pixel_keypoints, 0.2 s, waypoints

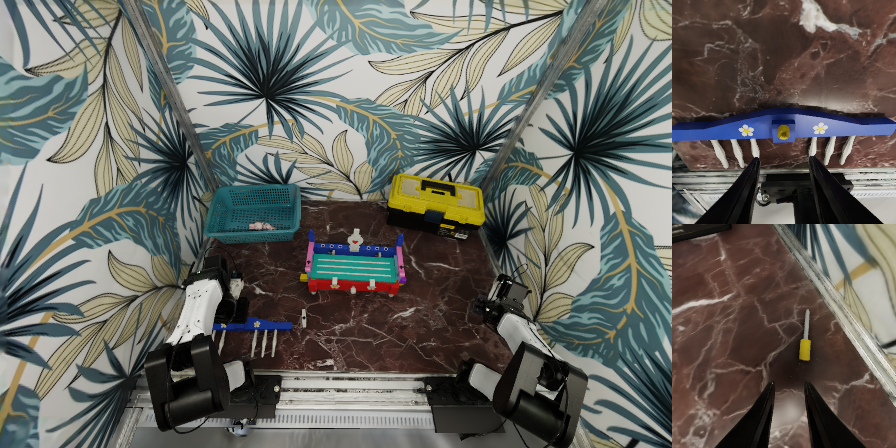R 491 272 884, 27 14 95, 87 38 -30, 33. L -303 288 809, -2 64 77, 100 1 2, 52. Camera 893, 2 -63 -78

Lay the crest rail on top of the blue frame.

R660634497643614498662630492 L388618500413642500386642500
